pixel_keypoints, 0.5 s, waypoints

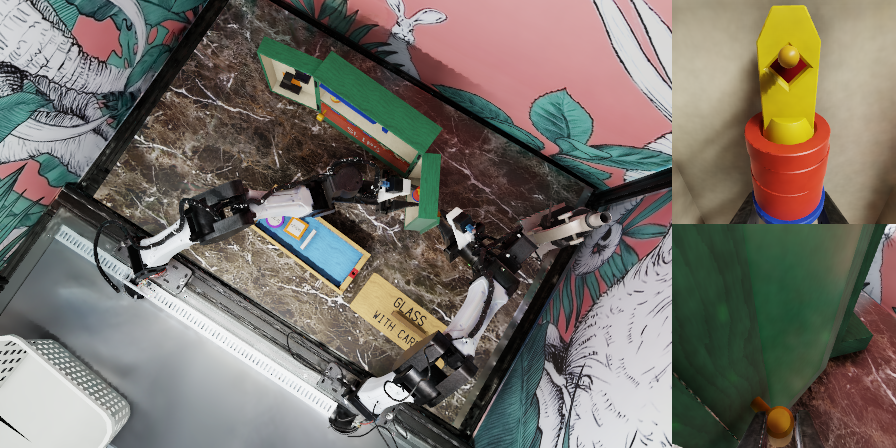R 239 -14 1097, -58 -68 46, 78 -62 8, 16. L 186 -65 1123, 99 8 10, -6 99 -12, 34. Camera 1229, 0 -12 -99

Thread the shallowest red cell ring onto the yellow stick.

R643551497597506497614486498 L497450465542482496545444494
